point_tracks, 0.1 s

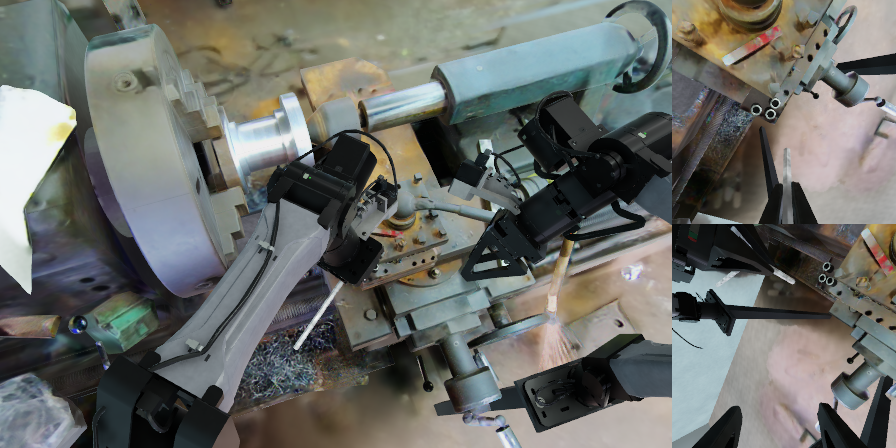R 188 52 599, -62 57 53, 46 -29 84, 56. L 30 66 665, 29 41 87, 76 46 -47, 7. Camera 893, 0 -41 -91
0: (553.1, 210.6, 0.535)
1: (468.9, 273.4, 0.567)
2: (479.7, 253.0, 0.631)
10: (332.3, 237.4, 0.561)
11: (363.2, 272.4, 0.658)
12: (349.0, 263.2, 0.671)

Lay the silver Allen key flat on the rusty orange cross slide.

0: (520.9, 210.7, 0.498)
1: (440.6, 287.5, 0.524)
2: (466.3, 277.2, 0.584)
10: (321.6, 247.6, 0.554)
11: (370.3, 271.3, 0.645)
12: (358.1, 271.3, 0.655)
